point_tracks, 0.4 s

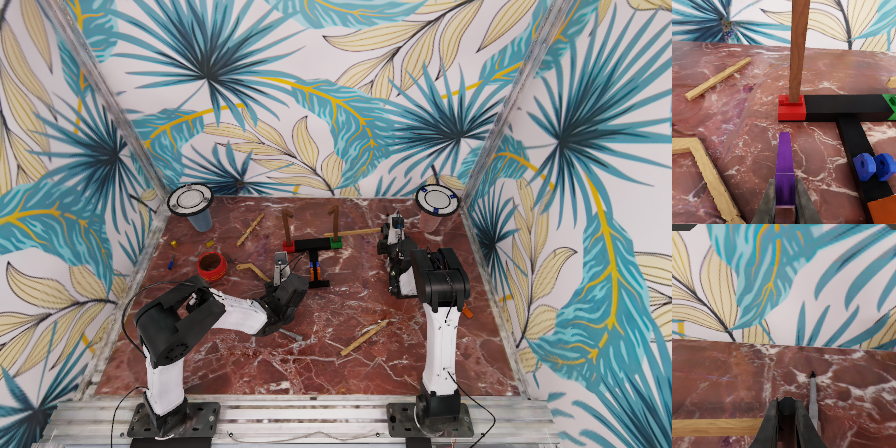R 172 10 1061, -15 -72 68, 99 -10 11, 13. L -156 147 963, -12 -45 88, 99 -8 10, 13. Camera 911, 2 -63 -78
0: (397.1, 255.1, 0.979)
1: (382.3, 227.6, 1.059)
2: (392.0, 226.6, 1.063)
10: (283.9, 298.1, 0.857)
11: (290.4, 271.6, 0.964)
12: (279.4, 272.6, 0.961)

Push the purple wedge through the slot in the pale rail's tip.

0: (393.4, 255.1, 0.977)
1: (380.6, 227.5, 1.058)
2: (386.3, 226.9, 1.060)
10: (283.9, 298.1, 0.857)
11: (288.2, 271.7, 0.963)
12: (281.6, 272.4, 0.962)
